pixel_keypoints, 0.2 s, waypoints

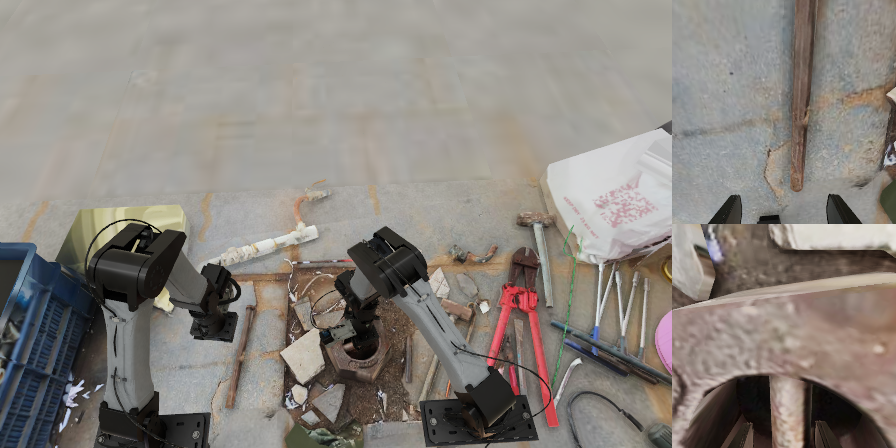R 60 333 1161, -8 74 67, -34 -65 68, 36. L -293 287 1066, 1 56 83, 100 7 -6, 49. Camera 1201, -1 -55 -83

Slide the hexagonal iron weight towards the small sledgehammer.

R526645514523692515517671510 L375640500401668500373664500
